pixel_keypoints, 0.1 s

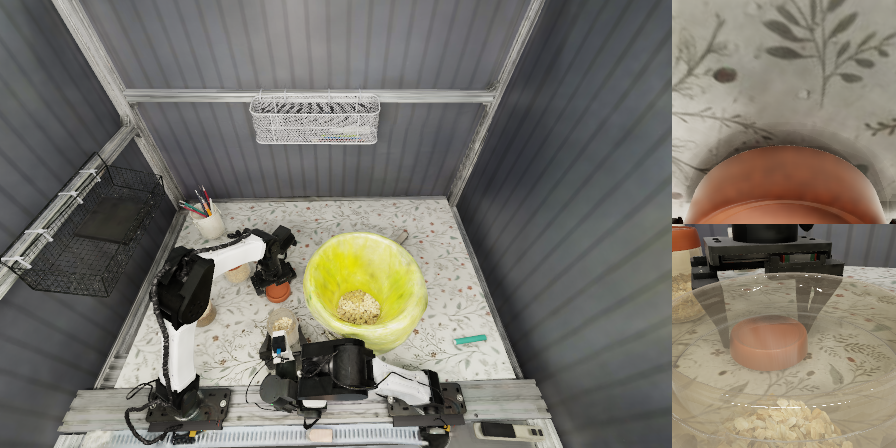R -150 315 832, -16 -71 68, 99 -14 9, 84. L -197 210 950, -1 66 75, 86 -38 34, 85. Camera 883, 0 -65 -76

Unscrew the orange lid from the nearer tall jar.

R451726500433664501465656499 L435565500454584498428604502
